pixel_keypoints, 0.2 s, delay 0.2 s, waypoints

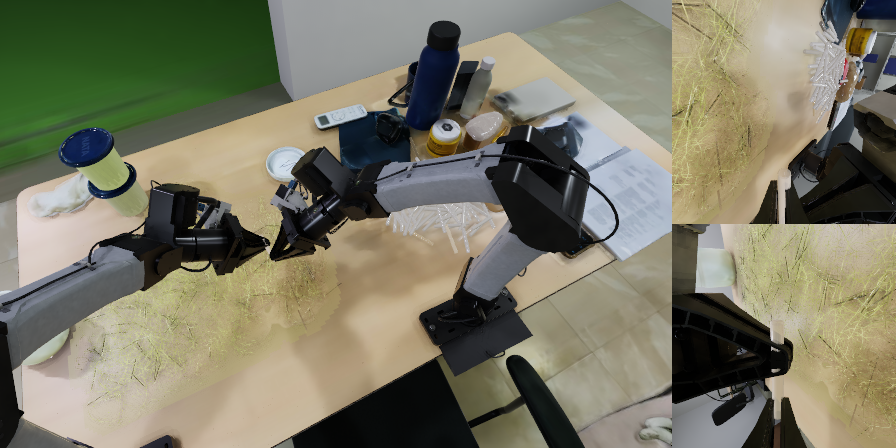R -113 59 691, -74 60 32, 54 23 81, 7. L -142 39 711, 74 2 68, 47 -73 -50, 7. Camera 742, -1 -52 -85

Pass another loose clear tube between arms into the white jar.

R487490500433544489449550510 L369531498430523498427535494
